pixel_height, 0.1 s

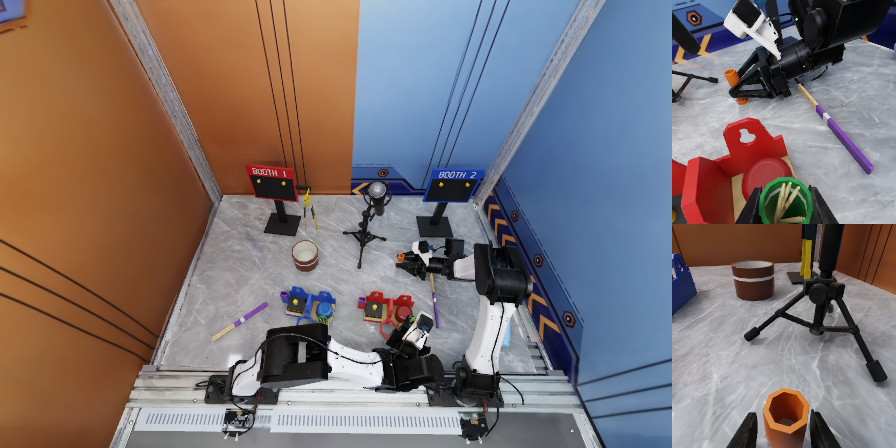R 228 854 519, -95 18 27, 27 0 96, 34. L 217 805 281, 37 32 87, 88 17 -44, 29. Camera 892, 0 78 63, 100 1 0

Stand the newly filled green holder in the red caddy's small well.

R401261039500500500501 L411323080502501498494
